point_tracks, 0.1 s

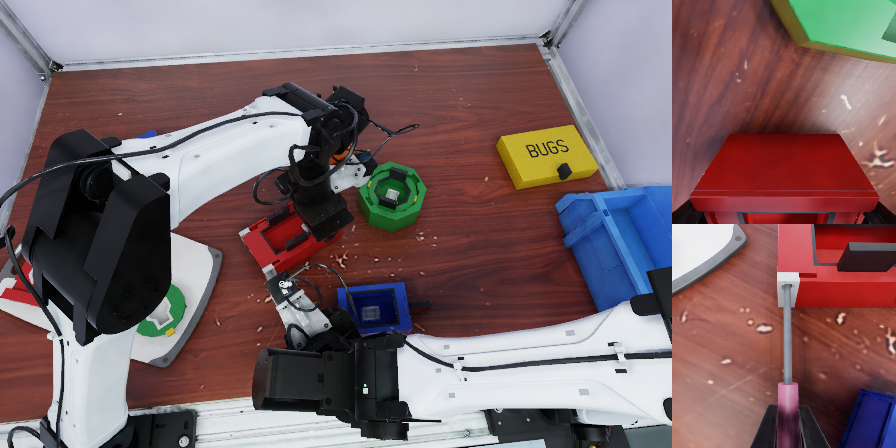R -47 149 567, -35 -14 93, 82 -53 23, 14. L -36 -11 656, 1 44 90, 57 73 -37, 84. Camera 617, 0 -44 -90
0: (332.1, 363.7, 0.456)
1: (294.4, 331.9, 0.563)
2: (313.6, 318.4, 0.571)
10: (310.2, 179.0, 0.549)
11: (332.2, 240.4, 0.637)
12: (298.4, 196.1, 0.675)

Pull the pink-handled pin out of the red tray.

0: (341.8, 371.5, 0.450)
1: (301.4, 338.4, 0.557)
2: (319.5, 325.7, 0.565)
10: (310.3, 179.0, 0.549)
11: (330.9, 238.6, 0.639)
12: (299.7, 197.6, 0.674)
